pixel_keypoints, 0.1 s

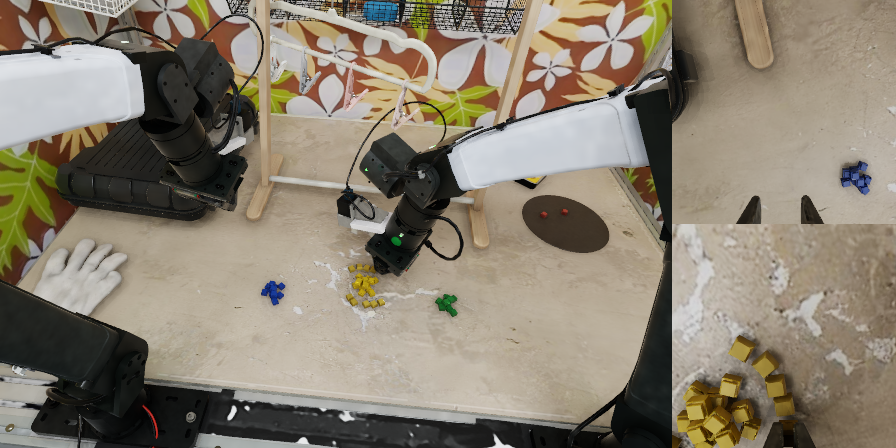R 78 71 665, -23 58 78, 58 -56 59, 7. L -168 -33 599, 9 45 89, 94 26 -23, 23. Camera 539, 3 -71 -71

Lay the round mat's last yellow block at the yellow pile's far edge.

R573504504544573506550561501 L357395500403473499376461501
